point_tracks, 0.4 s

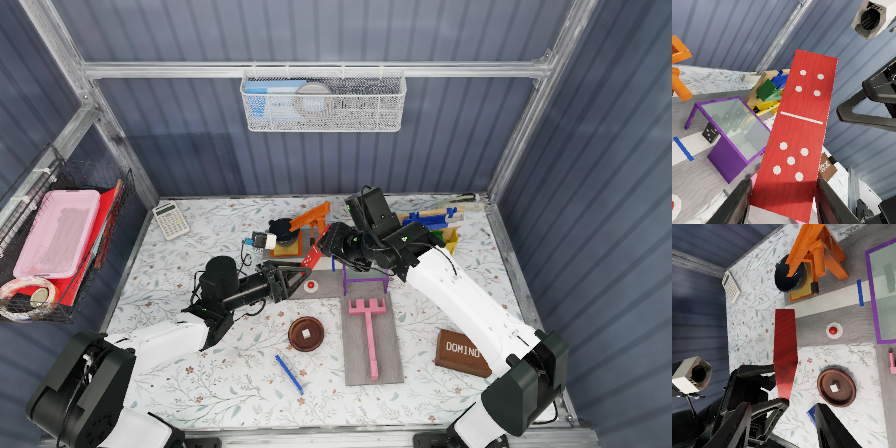R -12 53 780, -54 10 84, 77 45 45, 44. L -78 104 830, 87 -30 40, 45 14 -88, 42. Camera 925, -1 -63 -78
0: (364.8, 246.2, 0.680)
1: (318.6, 242.4, 0.766)
2: (342.1, 254.9, 0.794)
10: (250.5, 289.3, 0.783)
11: (306.7, 273.4, 0.803)
12: (296.6, 266.5, 0.858)

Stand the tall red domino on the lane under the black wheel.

0: (364.0, 248.4, 0.675)
1: (318.2, 239.8, 0.761)
2: (341.7, 252.8, 0.792)
10: (250.4, 289.1, 0.782)
11: (303.1, 270.5, 0.820)
12: (299.8, 268.2, 0.838)
